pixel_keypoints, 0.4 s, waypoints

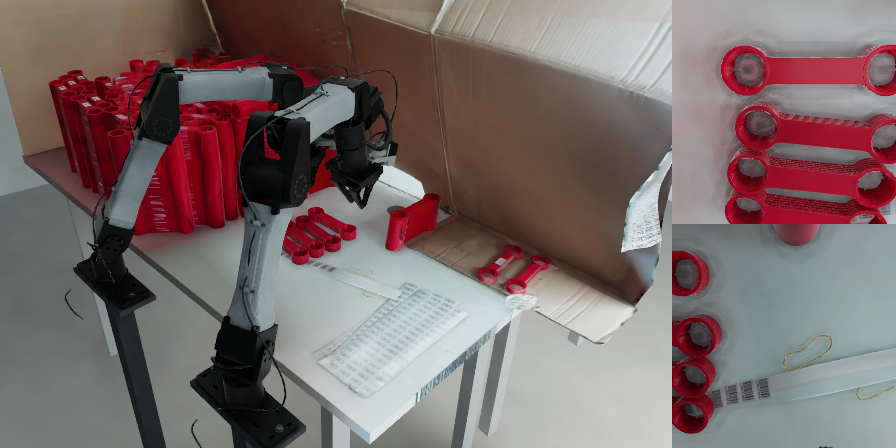R 44 -48 1229, 12 74 66, 69 41 -59, 27. L -66 -96 1356, 13 74 66, 70 40 -59, 22. Camera 783, 0 -85 -53

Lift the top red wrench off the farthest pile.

R516389513514455511528467515 L466375511481446510470438507
